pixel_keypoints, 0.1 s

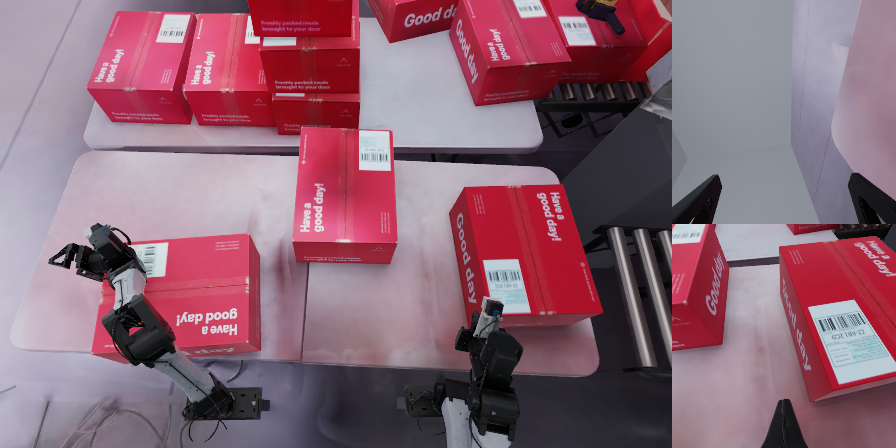R 337 223 959, 15 -51 85, 98 17 -6, 0. L -746 118 1103, -98 15 14, 19 42 89, 94. Camera 1248, 1 -42 -91

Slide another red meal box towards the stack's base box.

R647696500 L271553501249572504215550498
